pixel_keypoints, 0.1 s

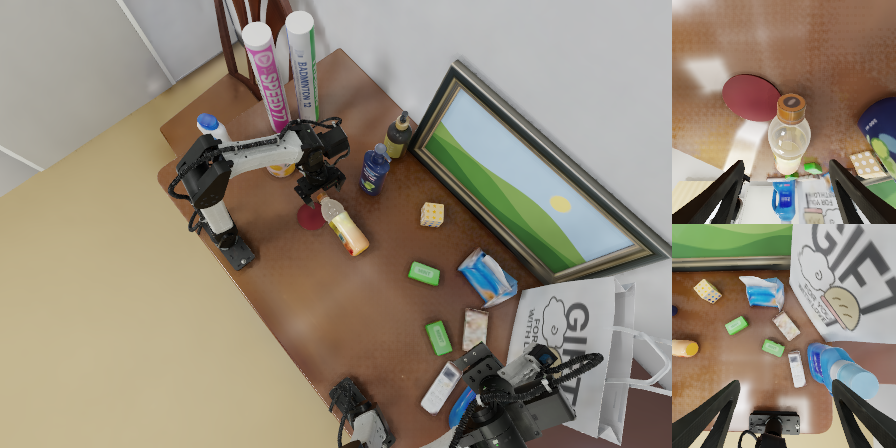R 310 285 712, 36 -6 93, 65 73 -20, 94. L -33 -78 1047, 19 53 83, 81 -56 17, 85. Camera 1083, 0 -28 -96

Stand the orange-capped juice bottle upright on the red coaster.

R660762500 L485424515510447513479479515
